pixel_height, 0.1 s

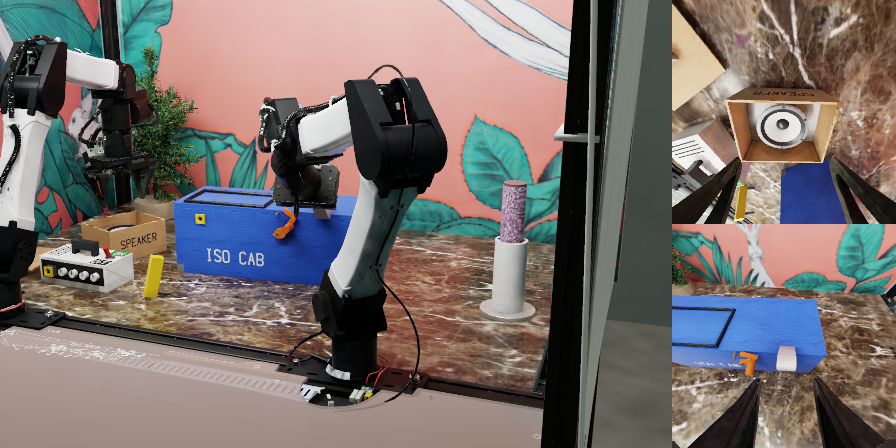R -34 339 1345, 20 51 84, 97 -1 -23, 53. L -433 402 1602, 1 100 0, 66 -1 75, 91. Camera 518, 0 27 96, 100 0 0

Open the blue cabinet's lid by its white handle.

R318203168500501500501 L123198116500500500501
